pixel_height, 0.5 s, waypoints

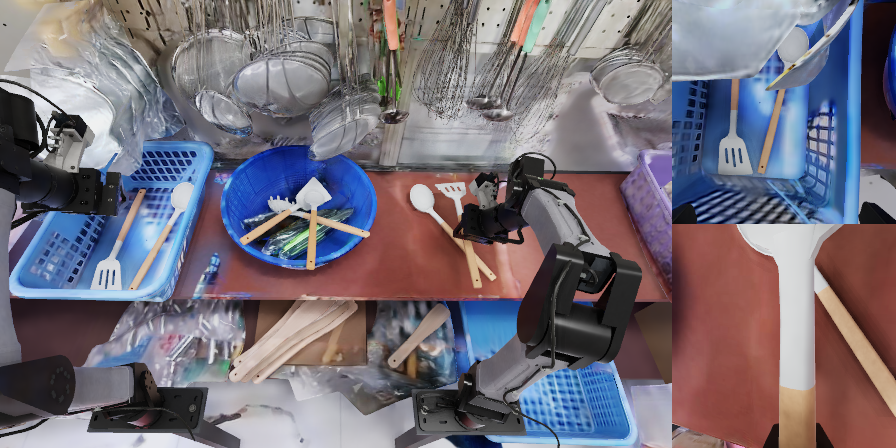R 291 721 465, -33 89 30, 94 35 -2, 16. L -395 519 397, -2 87 48, 100 3 0, 92. Camera 825, 1 83 56, 100 -2 0

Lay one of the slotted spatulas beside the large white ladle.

R477224055512471501484 L095198306
